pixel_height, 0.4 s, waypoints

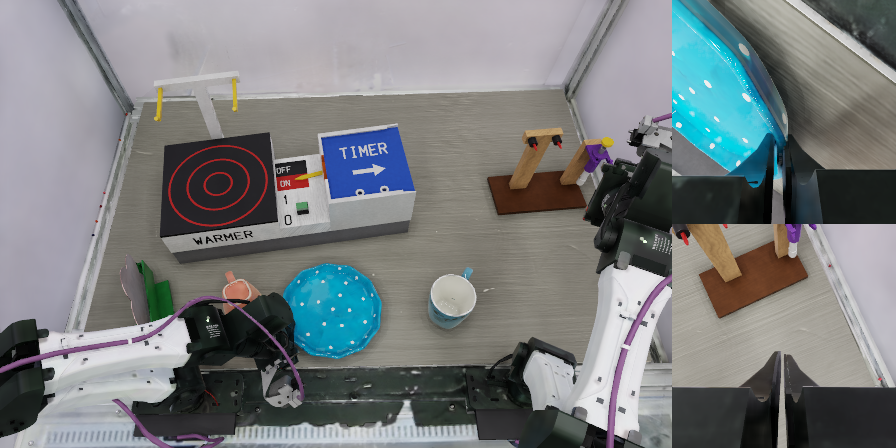R 417 675 441, 32 52 79, 93 -1 -37, 0. L -121 911 309, 45 87 20, -80 49 -34, 5. Camera 938, -3 86 51, 100 3 0

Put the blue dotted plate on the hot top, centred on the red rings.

R603199260500500501500 L295316073504500492495
